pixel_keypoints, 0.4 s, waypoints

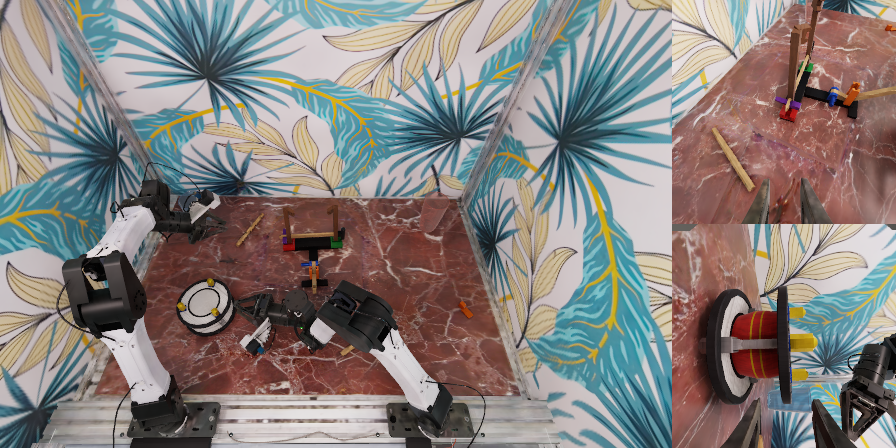R -265 231 871, -99 -13 11, 0 -65 -76, 39. L -329 5 911, 76 8 64, 40 72 -57, 21. Camera 911, 2 -63 -78

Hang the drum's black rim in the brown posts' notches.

R444632509405628510400613501 L343497500389512497386494503
